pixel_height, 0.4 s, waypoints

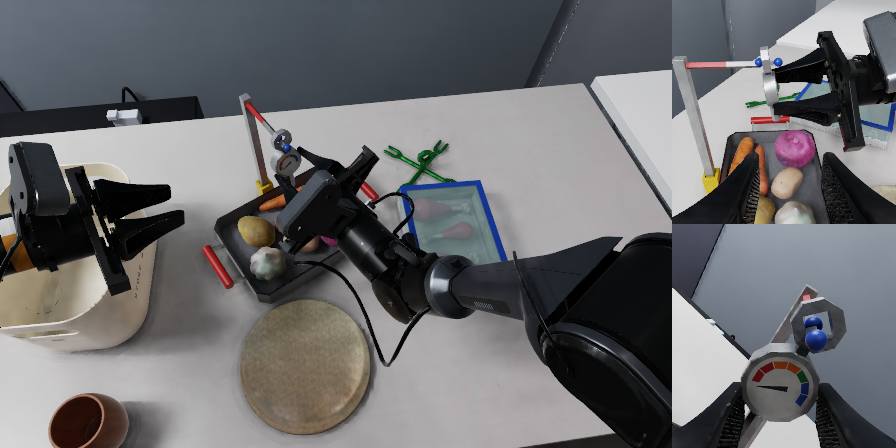R -53 453 371, -63 5 78, 66 -49 57, 39. L -194 407 279, 82 26 51, 53 2 -85, 33. Camera 639, 0 85 53, 100 0 0

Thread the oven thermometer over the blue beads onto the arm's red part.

R290164186500500501461 L163207232500500500501
